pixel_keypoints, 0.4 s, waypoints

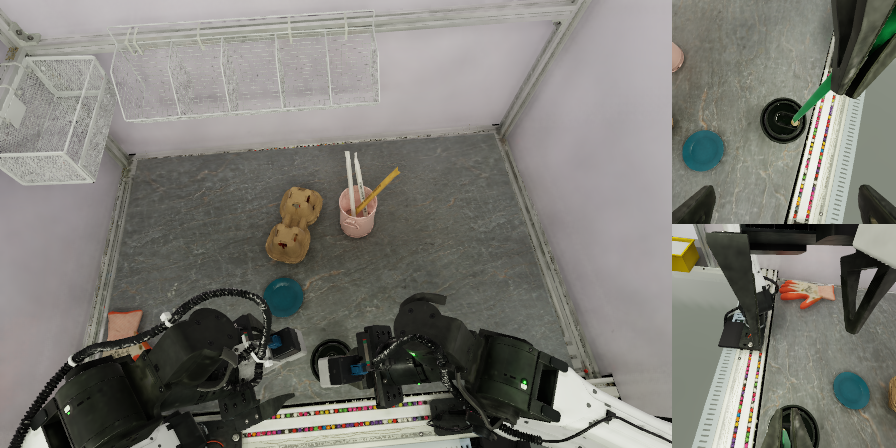R -3 215 527, -85 29 44, -13 -92 36, 6. L -89 212 541, 60 18 78, 35 82 -46, 90. Camera 895, -2 -43 -90

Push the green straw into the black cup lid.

R576705495500732495498709492 L372727502451766504432661501
